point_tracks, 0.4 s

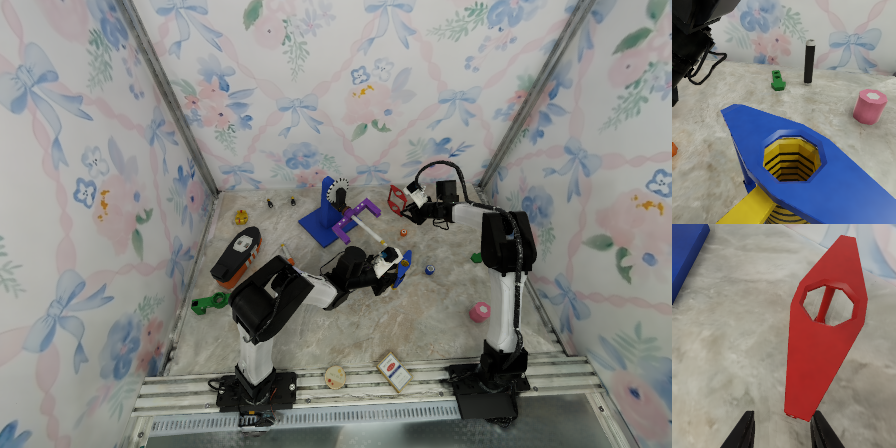R 270 -52 1074, -58 -4 81, 69 -55 47, 33. L 184 140 825, 92 -7 39, 31 74 -60, 29. Camera 859, 1 -62 -78
0: (433.0, 210.5, 0.977)
1: (402.1, 214.2, 1.062)
2: (409.9, 207.0, 1.087)
10: (362.5, 277.0, 0.778)
11: (401.9, 278.3, 0.810)
12: (394.6, 264.3, 0.839)

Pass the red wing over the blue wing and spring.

0: (430.4, 210.0, 0.987)
1: (400.5, 213.3, 1.075)
2: (408.7, 206.1, 1.098)
10: (362.5, 277.0, 0.778)
11: (399.7, 274.1, 0.819)
12: (396.7, 268.4, 0.831)
